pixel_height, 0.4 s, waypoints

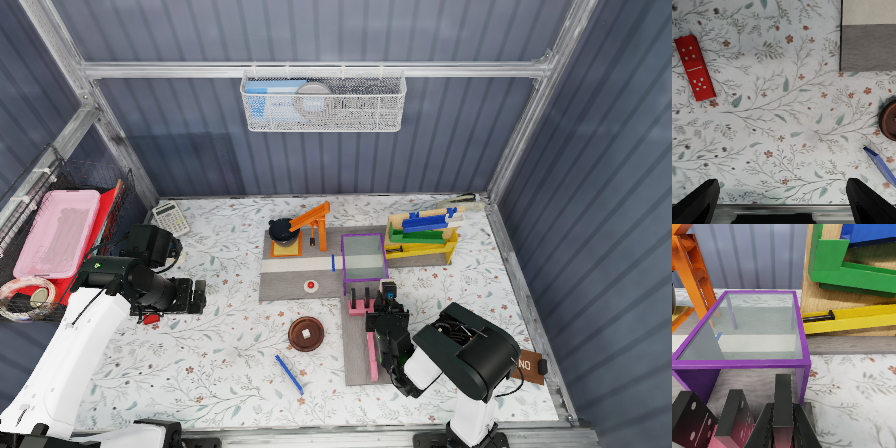R 111 843 450, -3 25 97, 100 0 3, 10. L -335 707 361, -1 96 29, 100 1 2, 88. Camera 925, -1 78 63, 100 1 0

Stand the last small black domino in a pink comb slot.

R381297072503500503494 L181303218500500500501
